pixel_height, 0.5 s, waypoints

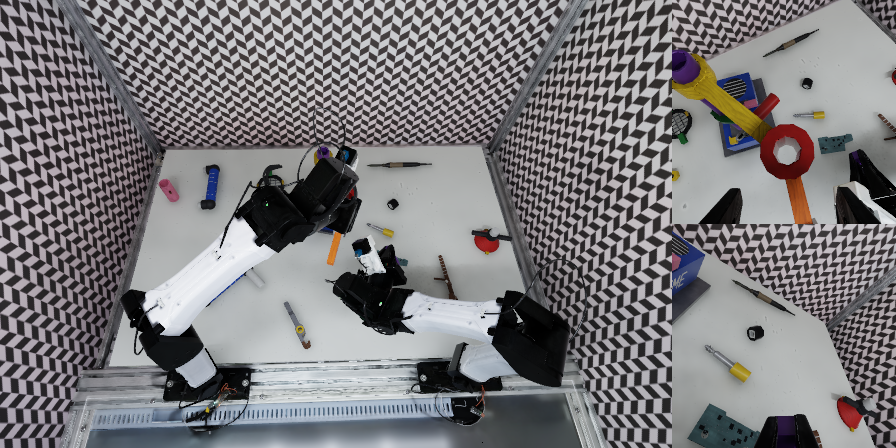R 146 790 373, 29 24 93, 78 -63 -8, 11. L 21 603 395, 33 70 64, 89 0 -46, 60. Camera 943, 2 87 49, 100 -2 0

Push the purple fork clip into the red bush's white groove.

R388244157514508558489 L340201340
